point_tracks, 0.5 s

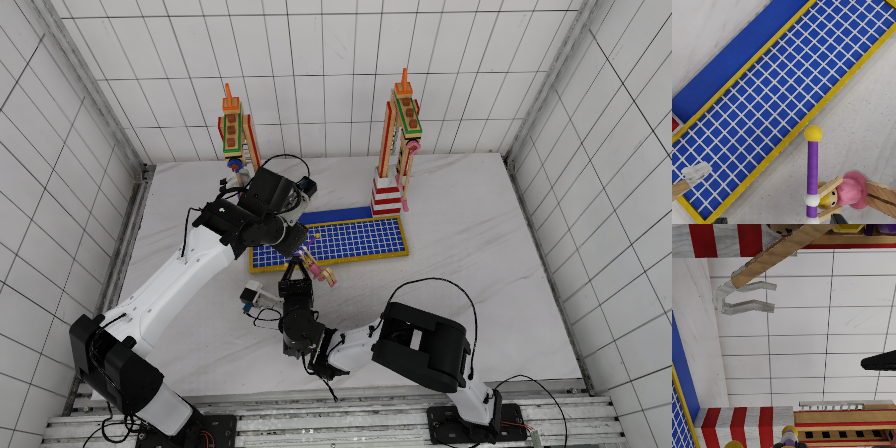R -87 84 862, -7 -86 51, 1 -52 -86, 6. L -87 18 834, 30 8 95, 79 54 -30, 43. Camera 933, 0 -55 -83
0: (297.2, 315.9, 0.800)
1: (296.6, 264.8, 0.873)
2: (295.6, 259.7, 0.851)
10: (268.6, 228.8, 0.721)
11: (306.4, 240.8, 0.825)
12: (284.0, 224.5, 0.844)

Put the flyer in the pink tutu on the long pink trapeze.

0: (294.4, 311.7, 0.807)
1: (292.0, 260.8, 0.876)
2: (291.2, 256.8, 0.859)
10: (269.0, 230.6, 0.725)
11: (305.8, 243.6, 0.830)
12: (283.7, 227.4, 0.848)
